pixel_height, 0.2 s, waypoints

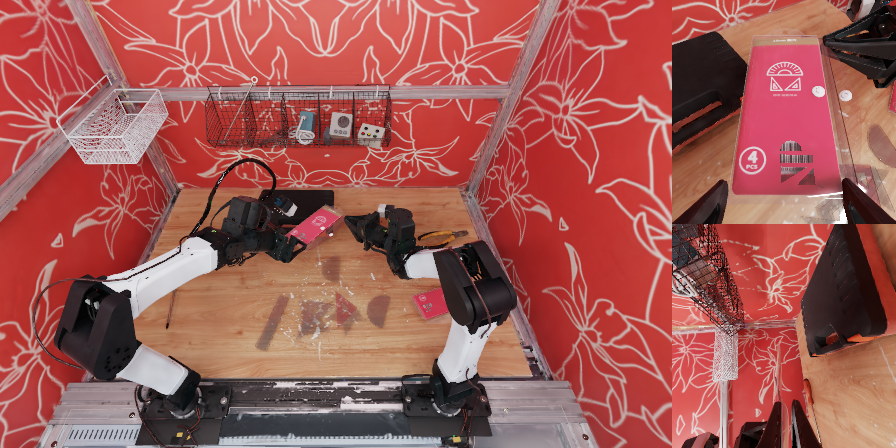R 34 676 621, -74 15 66, 10 99 -11, 9. L -121 666 542, 57 63 52, 74 -13 -66, 80. Camera 848, 0 74 67, 100 0 0

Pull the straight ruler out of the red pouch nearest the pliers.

R349220174501500500491 L292241178499501500459
